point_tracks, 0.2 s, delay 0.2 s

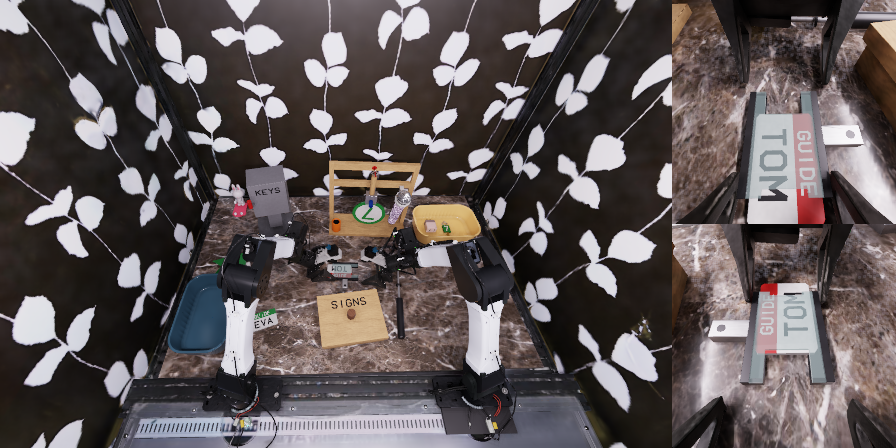R 105 168 984, -83 33 46, 5 -77 64, 87. L -10 162 984, 79 40 46, -3 78 -63, 69. Camera 873, 1 -64 -77
0: (396.8, 262.5, 0.929)
1: (365.7, 285.2, 0.949)
2: (365.2, 258.7, 1.018)
10: (304.7, 257.9, 0.929)
11: (332.7, 281.0, 0.956)
12: (333.6, 258.9, 1.013)

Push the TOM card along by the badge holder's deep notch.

0: (392.7, 261.9, 0.930)
1: (361.7, 284.6, 0.950)
2: (361.4, 258.0, 1.019)
10: (304.7, 257.9, 0.929)
11: (332.8, 279.5, 0.960)
12: (333.5, 260.3, 1.009)
